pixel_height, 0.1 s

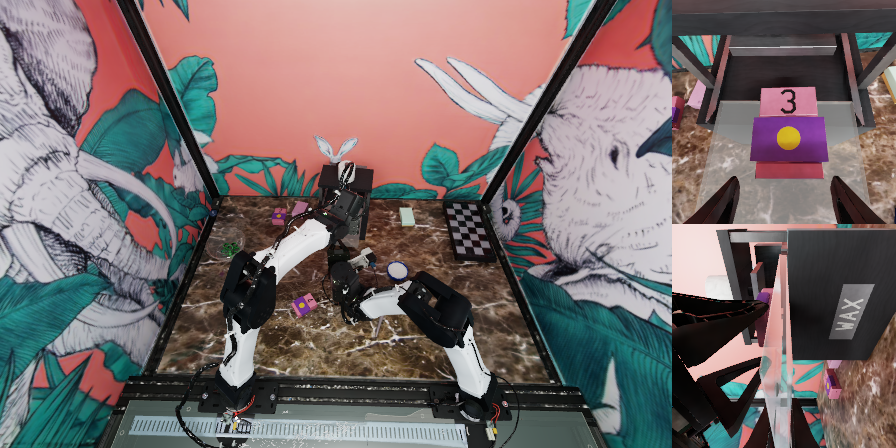R 9 713 524, -7 1 100, 1 100 -1, 8. L 25 687 595, 6 68 74, 99 3 -11, 69. Camera 863, 1 77 64, 100 -1 0

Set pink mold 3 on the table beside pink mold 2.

R337241150500500500492 L342221160501502498501
